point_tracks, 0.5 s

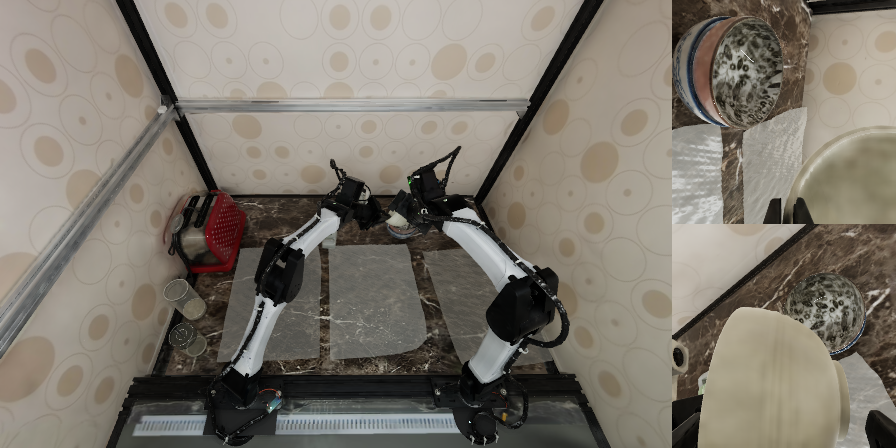R 220 -35 875, -8 -2 100, 81 59 8, 88. L 171 -22 940, 84 13 52, 47 -63 -61, 8. Camera 881, 0 -63 -77
0: (420.9, 212.2, 0.755)
1: (392.6, 202.6, 0.871)
2: (419.7, 223.0, 0.879)
10: (358.0, 212.0, 0.878)
11: (389.2, 214.7, 0.932)
12: (384.3, 220.0, 0.949)

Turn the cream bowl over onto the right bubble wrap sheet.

0: (419.8, 211.6, 0.764)
1: (392.2, 202.0, 0.880)
2: (418.9, 222.4, 0.888)
10: (358.1, 211.9, 0.878)
11: (388.5, 215.4, 0.934)
12: (385.0, 219.2, 0.946)
